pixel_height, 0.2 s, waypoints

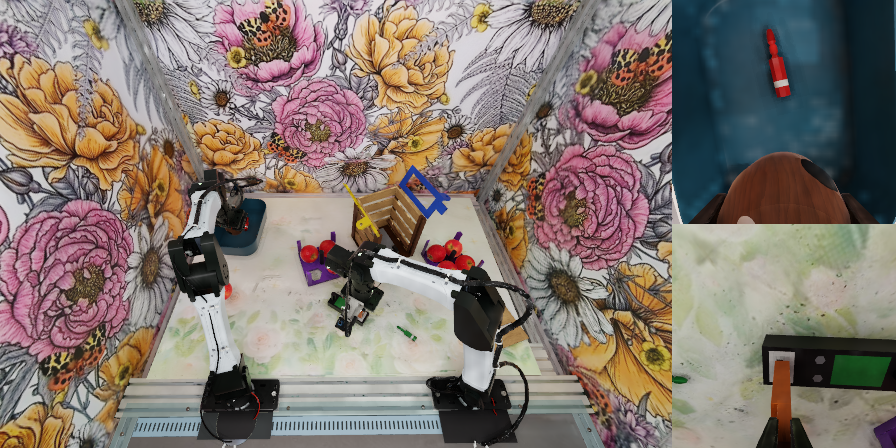R 82 786 346, 4 100 -2, -84 4 54, 8. L -348 773 635, -1 95 30, 98 7 -19, 63. Camera 879, 1 77 64, 100 -1 0

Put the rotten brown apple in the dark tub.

R361306093500500500493 L237228080503503502494
